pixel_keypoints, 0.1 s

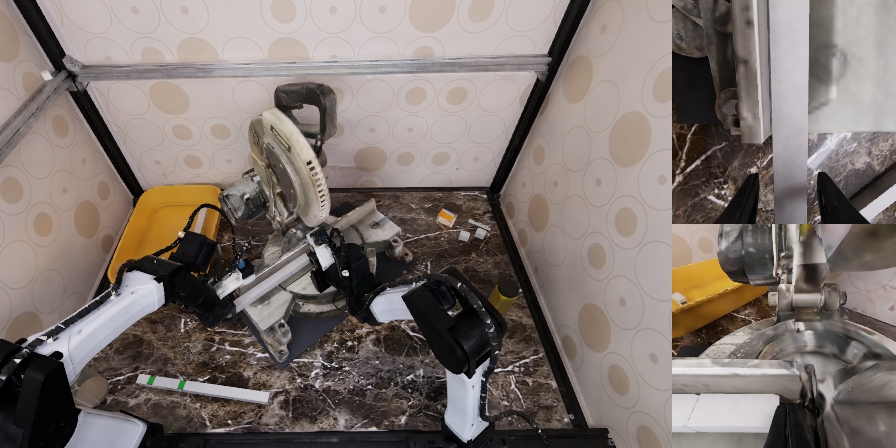R -59 83 939, -61 -32 72, 76 -50 42, 0. L -247 194 849, 25 46 86, 64 58 -49, 44. Camera 882, -1 -64 -77

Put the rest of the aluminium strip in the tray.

L362605500397642501384616498
